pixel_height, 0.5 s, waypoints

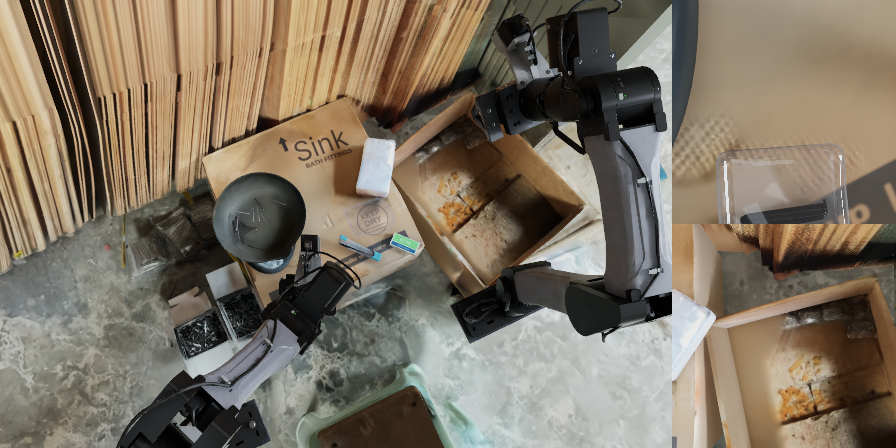R 254 739 385, -22 87 44, 91 2 42, 92. L -49 1031 154, 2 88 48, 100 -1 -3, 37. Camera 1243, 0 97 25, 100 0 0

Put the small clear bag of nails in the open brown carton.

R487122501513483516500 L322286291501498479463
